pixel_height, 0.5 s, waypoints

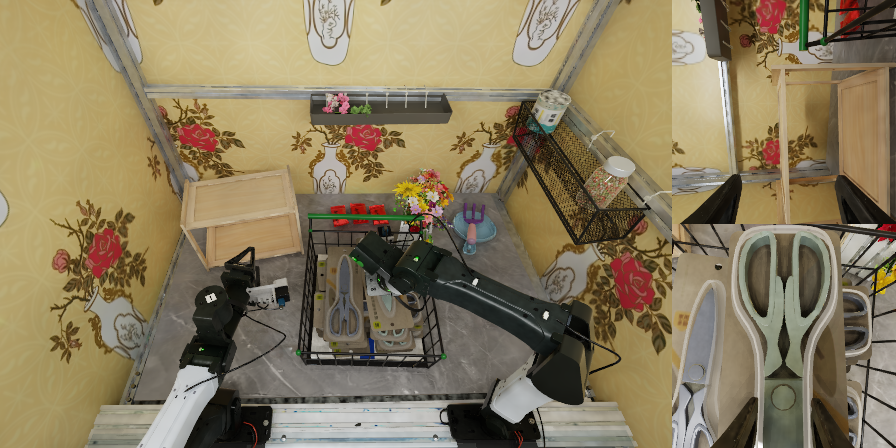R 113 682 397, -2 86 50, 100 -3 9, 37. L -201 660 430, 19 11 98, -2 99 -10, 68. Camera 884, 0 77 64, 100 0 0

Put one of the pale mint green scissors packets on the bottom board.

R367268240500451502463 L255262224499502500499
